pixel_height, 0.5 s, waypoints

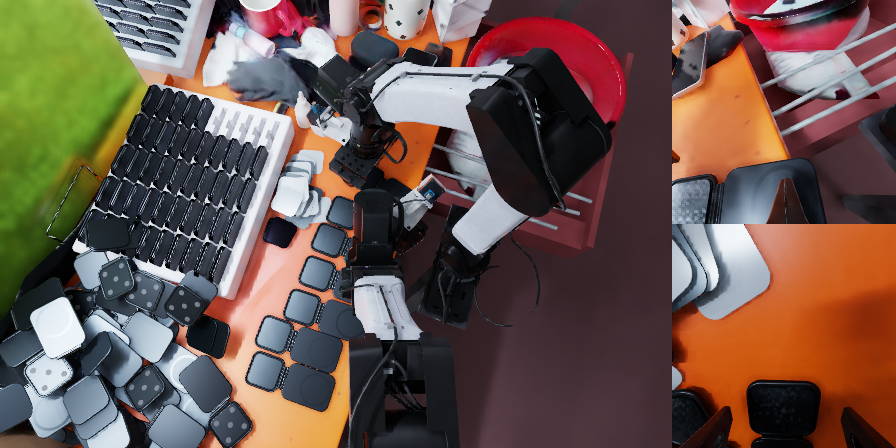R 49 744 343, -3 100 1, 60 1 80, 78. L 134 748 274, 47 54 70, 71 24 -66, 0. Camera 770, 0 96 29, 100 0 0

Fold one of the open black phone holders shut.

R363171009500501499499
